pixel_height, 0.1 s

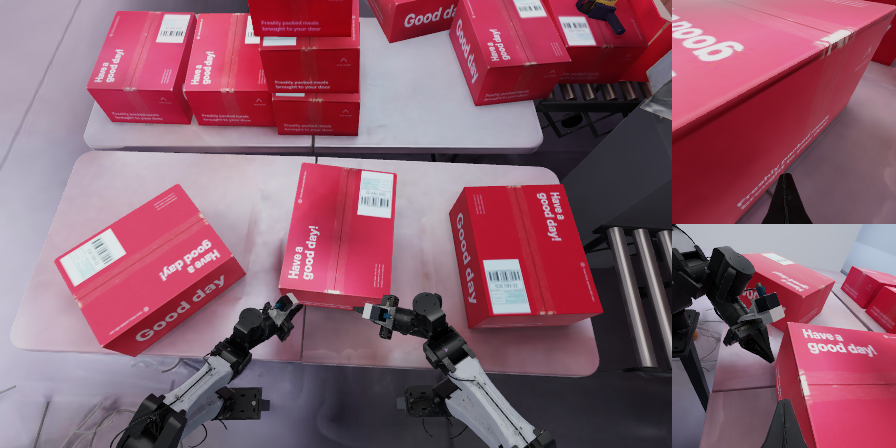R 60 976 222, -92 28 29, 24 -20 95, 0. L -98 1122 260, 72 40 57, 62 -2 -78, 0. Camera 1248, 1 91 42, 100 -1 0

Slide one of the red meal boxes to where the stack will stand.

R358311271497512505500 L297304151509502490500
